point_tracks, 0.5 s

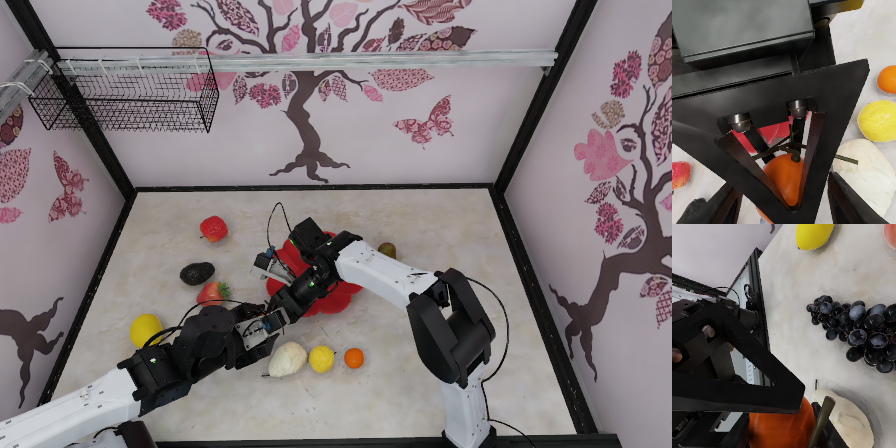R -134 196 794, -73 66 17, 16 -7 98, 40. L -140 197 789, 51 -16 85, 46 88 -11, 60. Camera 889, 0 -64 -77
0: (312.4, 283.2, 0.774)
1: (264.7, 326.0, 0.765)
2: (274.3, 316.7, 0.824)
10: (221.3, 348.0, 0.687)
11: (275.1, 340.5, 0.785)
12: (257.6, 304.3, 0.793)

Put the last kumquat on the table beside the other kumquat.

0: (324.4, 281.0, 0.788)
1: (281.1, 321.4, 0.797)
2: (285.9, 314.7, 0.831)
10: (206.3, 351.6, 0.666)
11: (267.8, 351.6, 0.761)
12: (241.8, 299.2, 0.775)
